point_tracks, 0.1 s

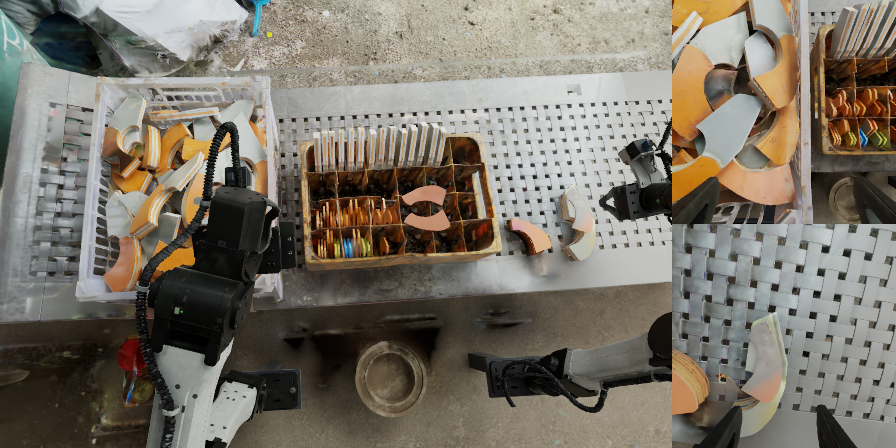R 595 -51 832, -7 -3 100, 98 -20 6, 54. L -132 16 615, -5 -26 96, 100 -4 4, 94. Camera 914, 2 -24 -97
0: (668.7, 197.8, 0.712)
1: (600.6, 203.3, 0.830)
2: (633.3, 196.3, 0.834)
10: (237.1, 261.1, 0.499)
11: (288.4, 232.8, 0.617)
12: (215.0, 235.8, 0.613)

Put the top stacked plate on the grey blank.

0: (670.3, 197.8, 0.708)
1: (601.7, 202.8, 0.826)
2: (635.1, 195.6, 0.830)
10: (237.0, 261.3, 0.499)
11: (288.2, 232.8, 0.617)
12: (214.8, 235.9, 0.612)
